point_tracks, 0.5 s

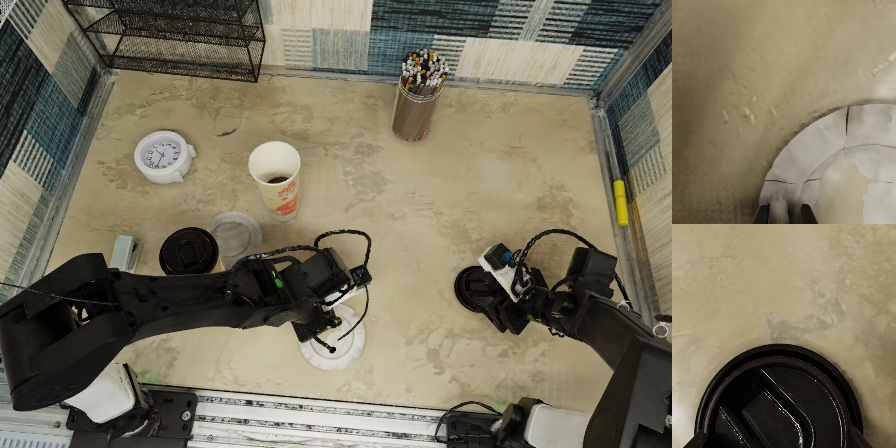R 277 121 840, -48 -9 87, 71 -63 32, 65. L -26 156 827, 28 27 92, 43 82 -37, 16. Camera 834, 1 -43 -90
0: (545.4, 306.6, 0.736)
1: (473.4, 306.2, 0.827)
2: (501.4, 274.6, 0.854)
10: (297.6, 303.4, 0.717)
11: (325.5, 319.6, 0.821)
12: (317.2, 301.8, 0.834)

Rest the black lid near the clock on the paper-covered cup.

0: (545.4, 306.7, 0.736)
1: (475.9, 303.4, 0.829)
2: (499.0, 277.3, 0.852)
10: (294.7, 280.9, 0.630)
11: (325.4, 298.5, 0.736)
12: (320.1, 287.2, 0.744)
